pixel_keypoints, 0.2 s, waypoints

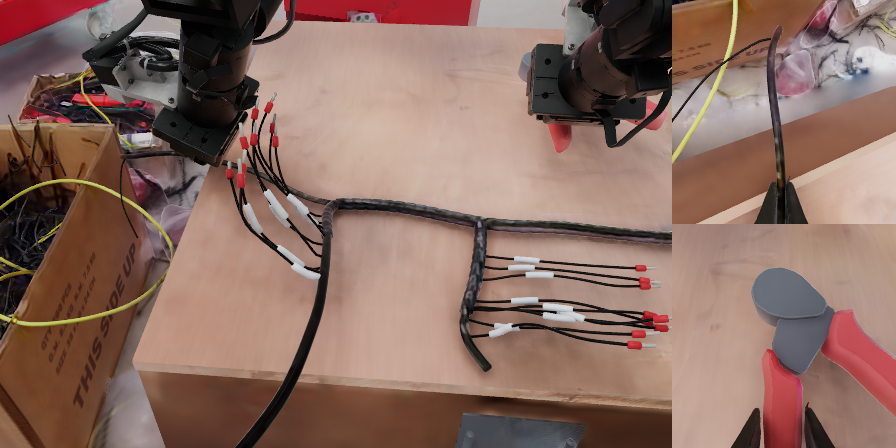R 232 -123 614, 6 5 100, 100 7 -7, 27. L -143 -76 628, -27 41 87, 35 -80 49, 4. Camera 379, 0 -75 -67

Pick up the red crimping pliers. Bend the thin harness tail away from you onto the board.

R764276503712327501731329504 L377286499371379497363400501
